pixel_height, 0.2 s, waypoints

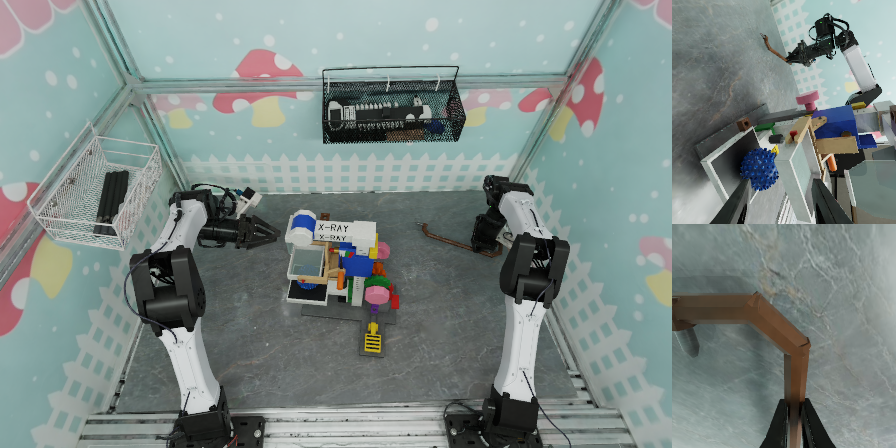R 431 843 600, -3 100 2, -40 1 -91, 12. L -155 683 522, 94 32 9, 33 -87 -36, 47. Camera 892, 0 77 63, 100 0 0

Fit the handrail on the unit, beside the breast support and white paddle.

R477241062512479503488 L274236209500500500501
